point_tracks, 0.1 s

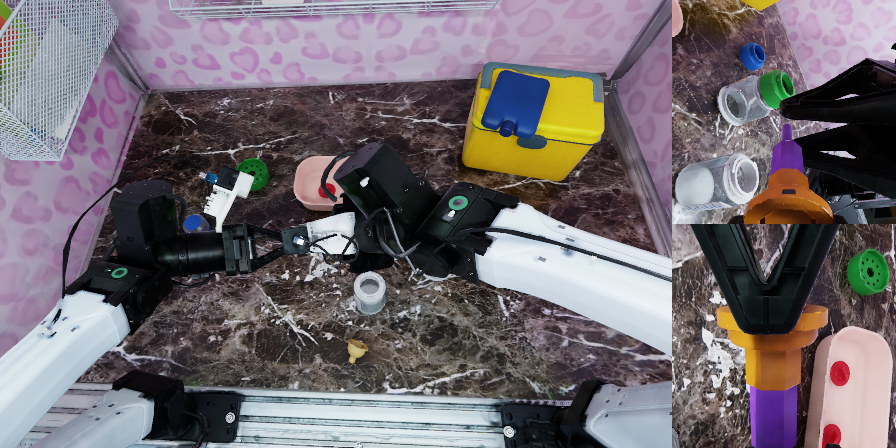R 2 11 575, -47 4 88, -10 -99 -1, 27. L -71 28 563, 96 -9 28, 28 -5 -96, 36. Camera 699, -8 -46 -88
0: (385.0, 229.8, 0.470)
1: (339.2, 247.7, 0.576)
2: (335.9, 215.8, 0.575)
10: (199.3, 253.0, 0.530)
11: (290.1, 243.4, 0.536)
12: (284.0, 243.4, 0.590)

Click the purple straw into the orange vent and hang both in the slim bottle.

0: (383.8, 231.4, 0.471)
1: (337.3, 250.4, 0.576)
2: (333.5, 218.9, 0.576)
10: (199.6, 252.4, 0.529)
11: (288.4, 242.3, 0.552)
12: (286.2, 242.1, 0.572)
